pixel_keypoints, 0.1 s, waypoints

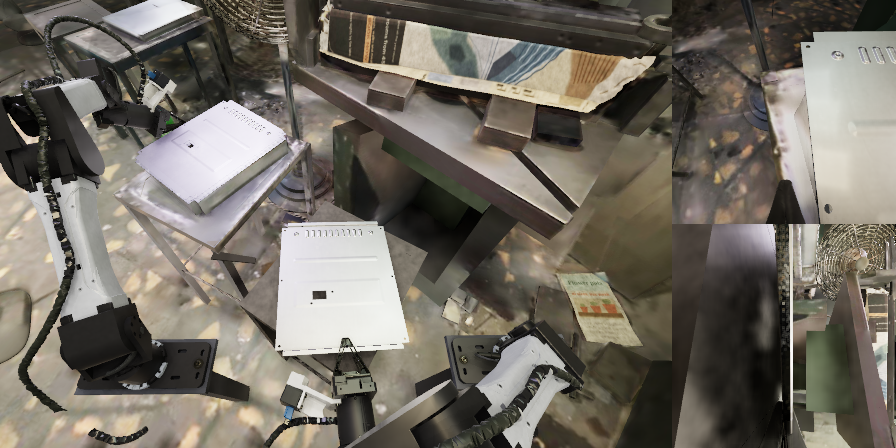R 18 217 526, -11 -74 67, 5 -67 -74, 2. L -424 -276 805, 51 -13 85, 77 52 -38, 0. Camera 561, 1 -56 -83

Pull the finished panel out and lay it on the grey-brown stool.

R520798497510680489510676496 L299337497349352496343346500
